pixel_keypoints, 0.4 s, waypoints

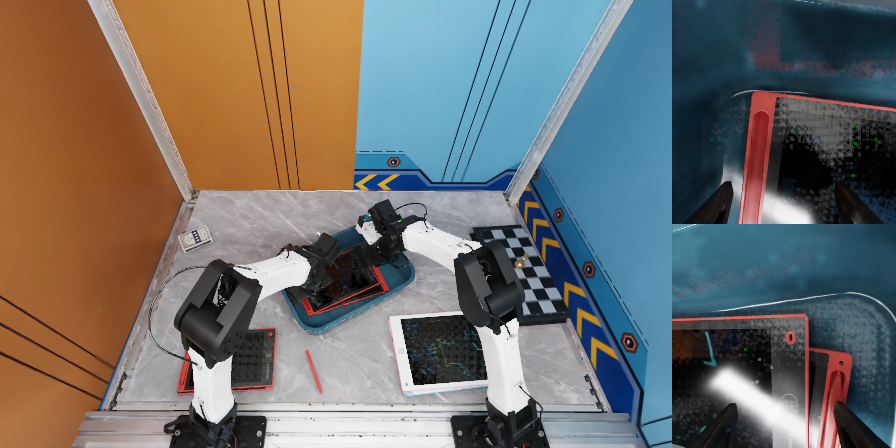R 86 112 1002, -37 42 83, 87 -16 47, 71. L -80 178 957, -11 34 93, 82 -49 28, 74. Camera 875, 0 -64 -77

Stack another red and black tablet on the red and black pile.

R544543505512569504535561501 L476583511487583508462607512
